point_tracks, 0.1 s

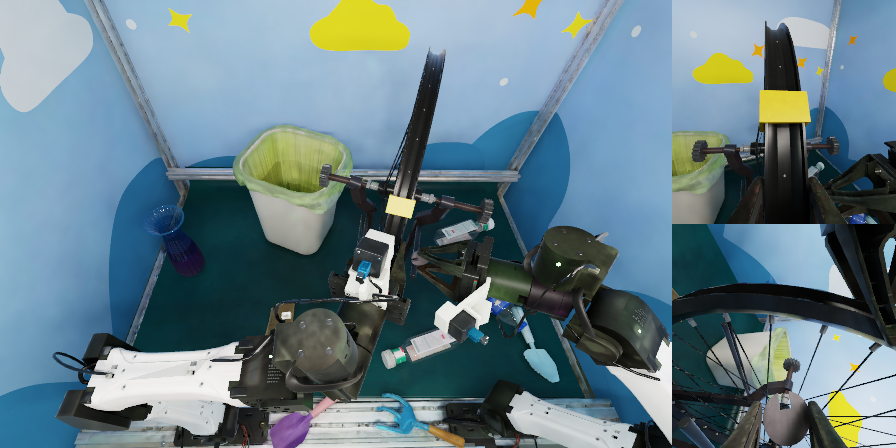R 142 58 518, -88 -21 43, -12 -77 -63, 32. L 73 31 452, 40 -77 49, 91 29 -29, 29. Camera 870, 3 -62 -79
0: (509.9, 282.5, 0.466)
1: (425.2, 272.0, 0.534)
2: (426.8, 249.2, 0.502)
10: (356.8, 326.8, 0.393)
11: (406.4, 251.9, 0.445)
12: (372.1, 240.7, 0.459)

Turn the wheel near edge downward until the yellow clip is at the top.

0: (509.9, 282.5, 0.466)
1: (425.3, 271.2, 0.533)
2: (426.7, 250.3, 0.503)
10: (343.9, 359.7, 0.427)
11: (389.9, 284.1, 0.474)
12: (360.3, 273.8, 0.488)
